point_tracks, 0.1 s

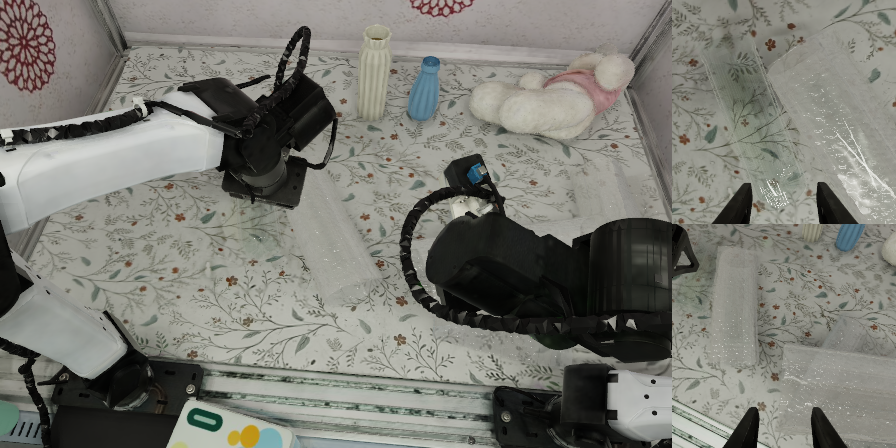R 133 34 525, -19 -17 97, 95 -27 14, 36. L -97 -53 684, -5 14 99, 98 21 2, 44. Camera 692, 0 -52 -85
0: (510.8, 284.6, 0.409)
1: (429.6, 260.1, 0.521)
2: (473.9, 246.5, 0.529)
10: (262.2, 167.8, 0.566)
11: (291.8, 193.2, 0.685)
12: (250.1, 184.1, 0.684)

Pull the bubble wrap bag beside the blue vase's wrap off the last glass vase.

0: (476.4, 297.4, 0.422)
1: (402.4, 269.0, 0.533)
2: (444.9, 255.1, 0.541)
10: (254.5, 151.6, 0.566)
11: (285.9, 177.8, 0.686)
12: (242.4, 174.5, 0.683)
